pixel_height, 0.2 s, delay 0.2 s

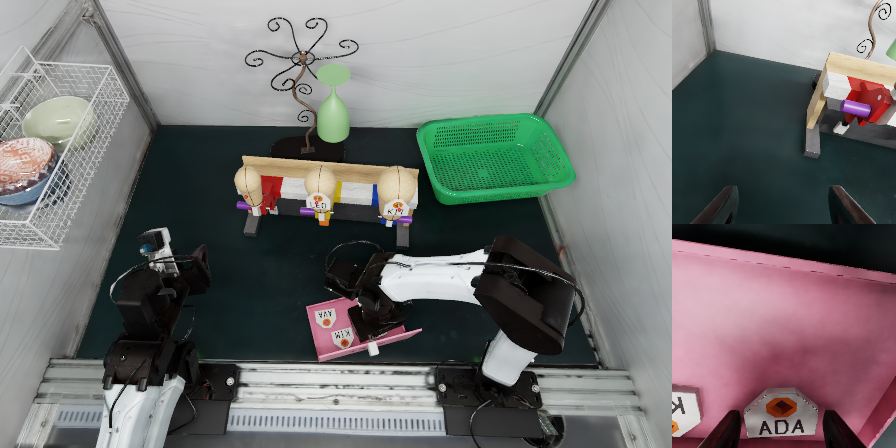R 86 841 269, 5 100 -4, 92 -4 38, 56. L -299 693 379, 2 31 95, 98 -19 4, 61. Camera 861, 0 84 54, 100 0 0

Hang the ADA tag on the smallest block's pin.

R375329016500500499490 L189253167500500500501
